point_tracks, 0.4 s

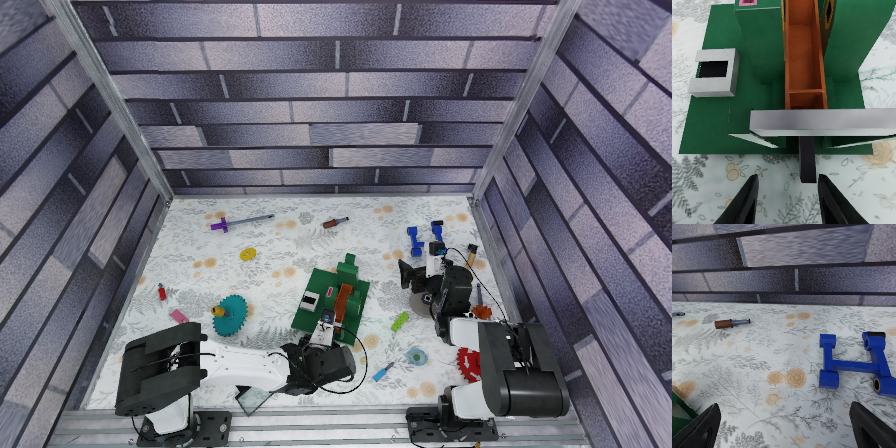R 227 104 912, -27 -52 81, 96 -13 24, 95. L -32 311 850, 15 -5 99, 95 27 -13, 45. Camera 903, 0 -63 -78
0: (439.7, 290.8, 0.815)
1: (398.3, 264.5, 0.898)
2: (435.2, 258.1, 0.925)
10: (313.4, 365.0, 0.732)
11: (335.5, 346.9, 0.846)
12: (311.8, 339.0, 0.855)

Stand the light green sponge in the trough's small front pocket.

0: (439.7, 290.7, 0.815)
1: (398.3, 264.4, 0.898)
2: (435.2, 258.0, 0.925)
10: (325.5, 348.7, 0.652)
11: (353.1, 332.9, 0.760)
12: (327.4, 321.7, 0.775)
